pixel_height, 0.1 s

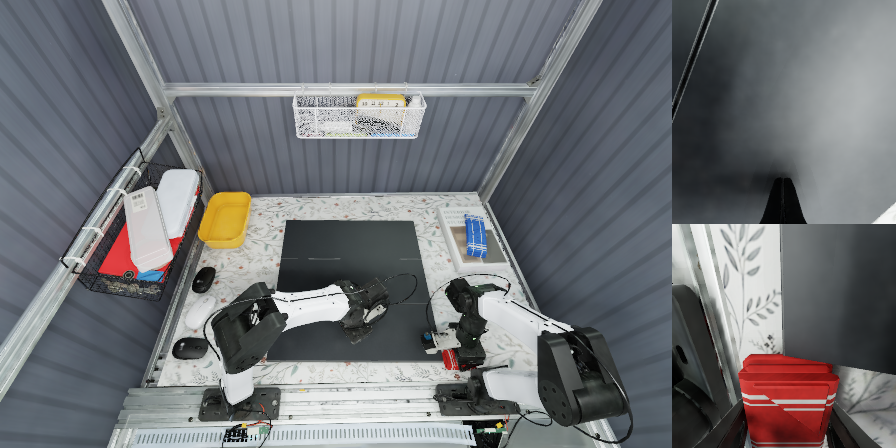R 347 859 216, 2 95 -31, 2 31 95, 52. L 59 856 295, 12 99 8, 52 1 -86, 0. Camera 887, 0 78 63, 100 -1 0

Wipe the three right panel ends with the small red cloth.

R460358031500500501493 L349334019495499506500
